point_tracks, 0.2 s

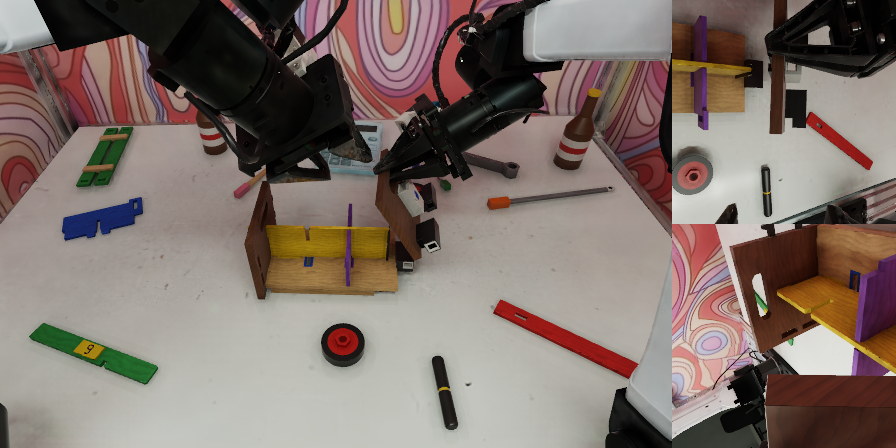R 62 -65 552, -83 49 25, 55 71 44, 11. L 5 -60 418, 52 31 79, 84 -36 -41, 41. Camera 495, -3 -74 -68
0: (472.9, 119.3, 0.522)
1: (379.4, 162.6, 0.545)
2: (391.7, 181.4, 0.559)
10: (257.0, 91.0, 0.323)
11: (369.0, 146.7, 0.406)
12: (315.2, 173.6, 0.431)

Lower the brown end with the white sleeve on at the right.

0: (475.9, 114.2, 0.513)
1: (382.5, 161.2, 0.538)
2: (390.4, 173.6, 0.547)
10: (256.6, 91.6, 0.324)
11: (368.7, 146.4, 0.406)
12: (314.2, 173.6, 0.432)
